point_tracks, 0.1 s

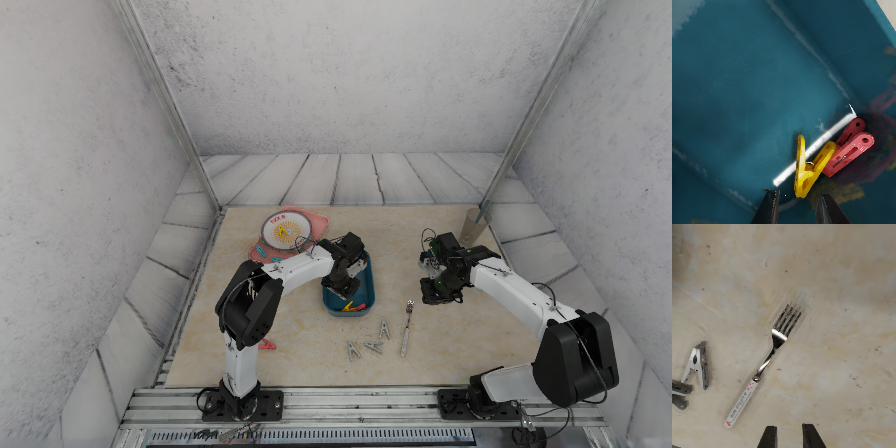R 268 219 821, -17 58 80, 97 -4 24, 16. L 33 216 885, 22 59 77, 75 41 -53, 20. Camera 879, -1 -67 -74
0: (448.3, 282.5, 0.725)
1: (422.6, 300.1, 0.816)
2: (433.4, 298.8, 0.825)
10: (338.2, 275.6, 0.792)
11: (351.2, 296.4, 0.875)
12: (341.6, 289.6, 0.895)

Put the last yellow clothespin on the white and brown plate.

0: (448.3, 282.5, 0.725)
1: (422.6, 300.2, 0.816)
2: (433.3, 298.9, 0.825)
10: (339.3, 277.6, 0.796)
11: (352.3, 298.2, 0.878)
12: (342.6, 291.3, 0.899)
